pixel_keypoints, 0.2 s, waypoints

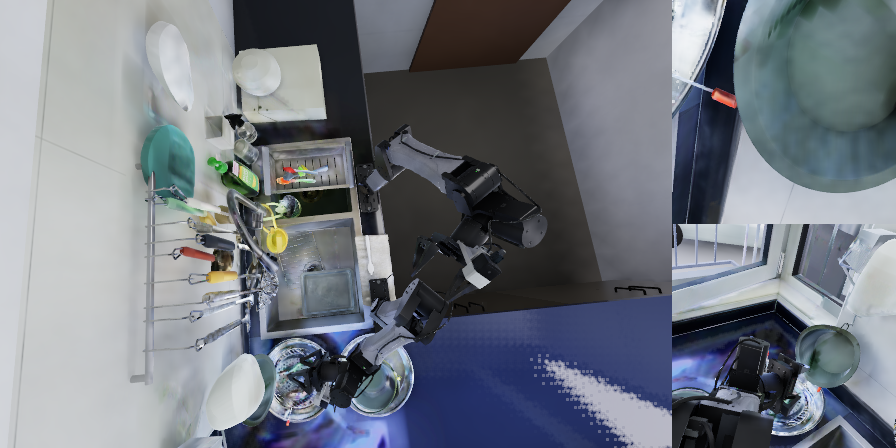R 194 119 536, -59 81 6, -81 -58 -13, 92. L -118 453 836, -94 12 32, -31 13 -94, 74. Camera 1065, 0 -16 -99

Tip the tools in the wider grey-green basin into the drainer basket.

R633517499616610497576567499 L498721491455739481469706494
